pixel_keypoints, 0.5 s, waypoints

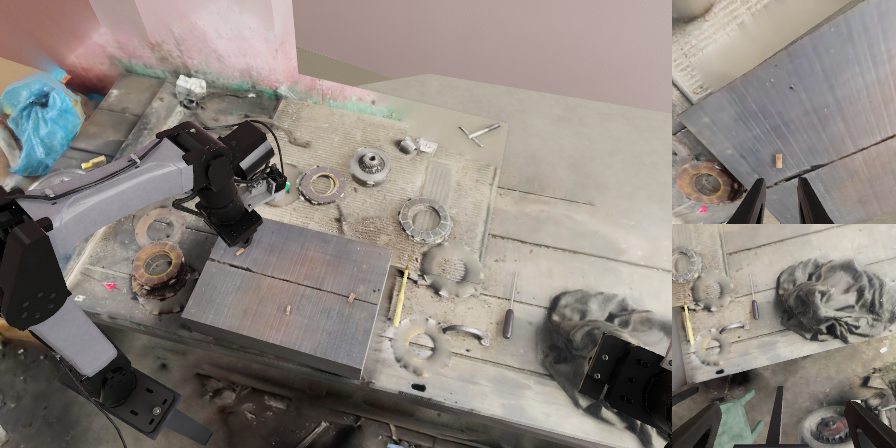R 338 175 525, 21 9 97, 89 40 -23, 92. L -170 24 831, 6 49 87, 70 60 -39, 25. Camera 861, 0 -52 -85

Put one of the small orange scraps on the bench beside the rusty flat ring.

L393482543412546537399525533
